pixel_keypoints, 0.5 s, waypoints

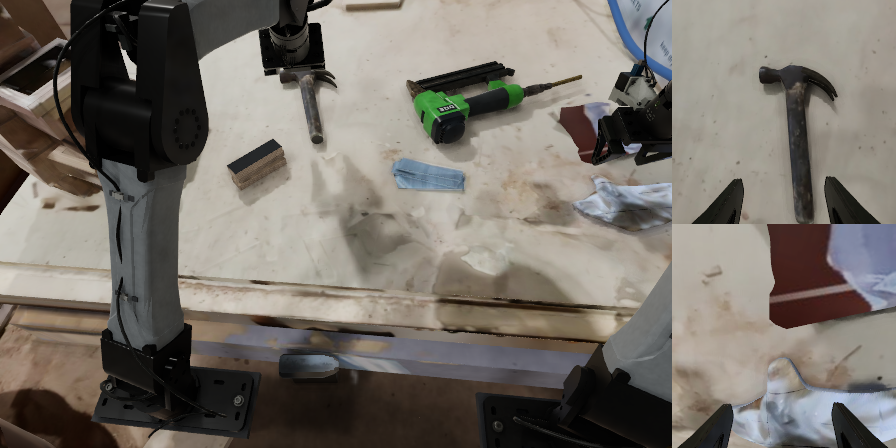R 478 -110 654, 2 44 90, 100 0 -2, 72. L -76 -296 719, -5 -6 100, 99 -12 4, 58. Camera 560, -5 -57 -82

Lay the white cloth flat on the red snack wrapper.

R830346515754419513805415513 L456223499483261499438267499
